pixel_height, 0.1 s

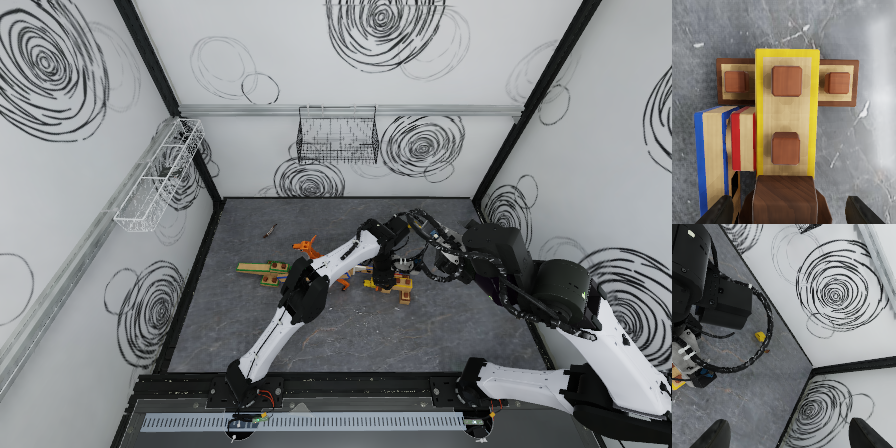R 251 474 353, -7 48 88, 53 -72 44, 67. L 173 808 437, 29 96 -4, -13 0 -99, 62. Camera 886, 0 77 64, 100 -1 0

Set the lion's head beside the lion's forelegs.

R452238412500500500501 L387277082502500500501
